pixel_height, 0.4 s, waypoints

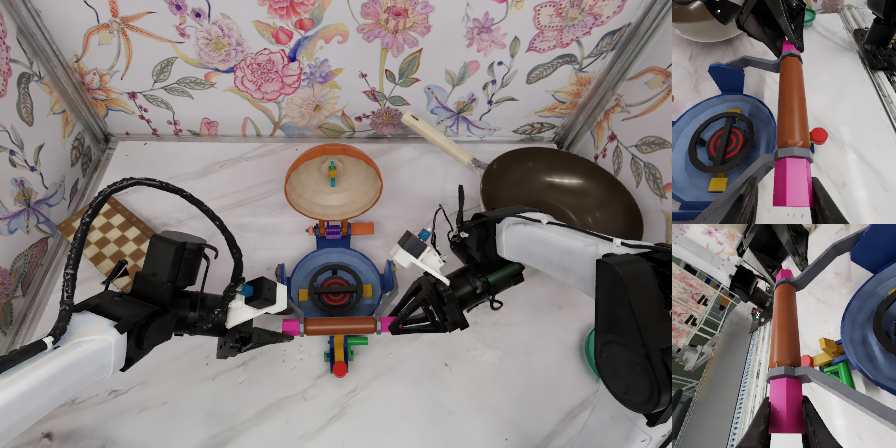R 99 571 225, -88 31 -36, -4 71 70, 22. L -69 572 223, 87 48 7, 6 5 -100, 38. Camera 696, 1 81 58, 100 -1 0

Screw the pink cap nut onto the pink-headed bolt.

R397323126500500500496 L284326127459501497496
